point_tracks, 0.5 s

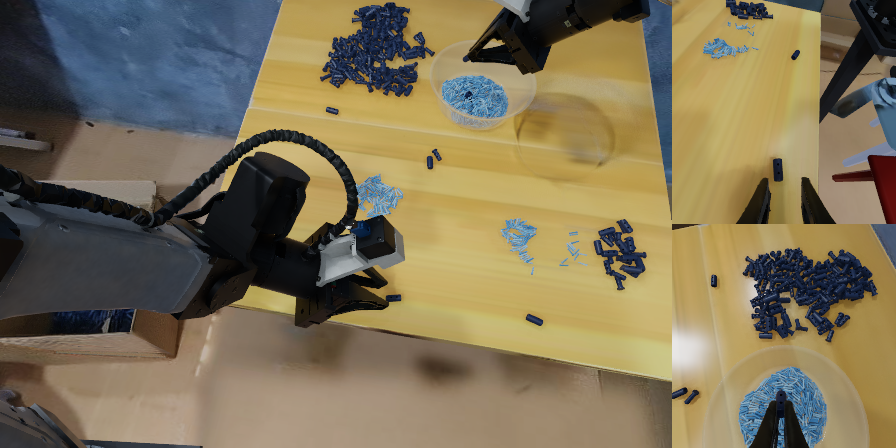R 190 -229 631, -58 10 81, 43 -81 40, 7. L 47 79 545, 84 30 45, -1 84 -55, 24. Camera 557, -1 -44 -90
0: (565.8, 11.2, 0.534)
1: (475.2, 59.3, 0.626)
2: (481.3, 45.9, 0.637)
10: (284.2, 265.3, 0.492)
11: (377.6, 310.8, 0.533)
12: (376.1, 275.6, 0.558)

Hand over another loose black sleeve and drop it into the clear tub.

0: (568.9, 19.8, 0.545)
1: (481.1, 66.6, 0.638)
2: (485.5, 56.6, 0.647)
10: (285.2, 268.9, 0.495)
11: (378.2, 310.9, 0.539)
12: (375.7, 275.0, 0.563)
